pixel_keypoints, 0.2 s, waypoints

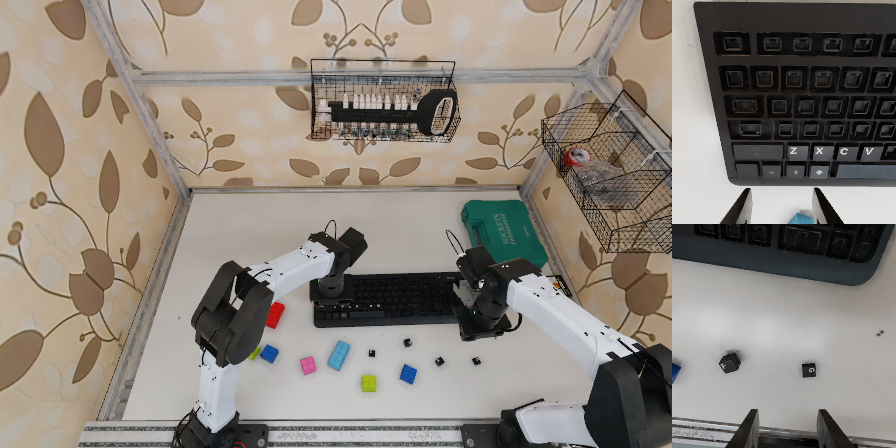R 308 252 828, 1 65 76, 99 -14 10, 36. L -11 198 925, 0 58 81, 100 -4 2, 36. Camera 905, -1 -63 -78

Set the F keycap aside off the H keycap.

R637643494610683493635672499 L480586466493620468473620469
